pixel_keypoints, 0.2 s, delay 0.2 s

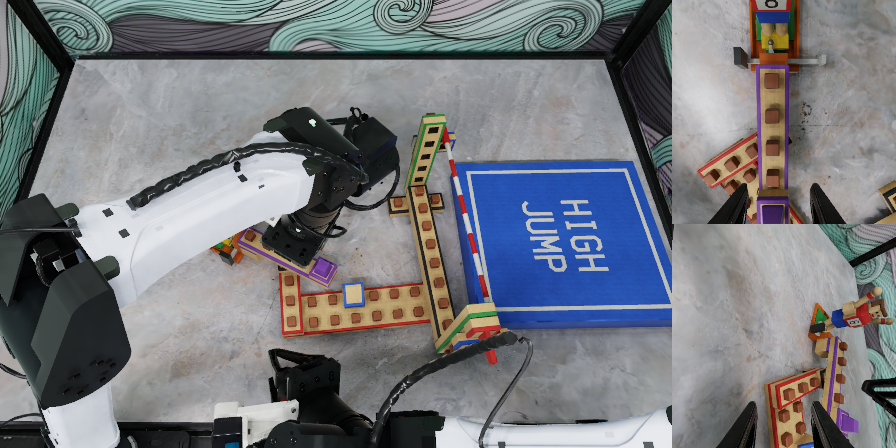R -74 184 591, -58 -27 77, 5 -95 -30, 40. L -58 21 657, -22 31 92, 47 -80 38, 45. Camera 717, 0 -45 -89

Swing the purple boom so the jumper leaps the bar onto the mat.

R495801500441748501442684499 L481497515477510513453570508
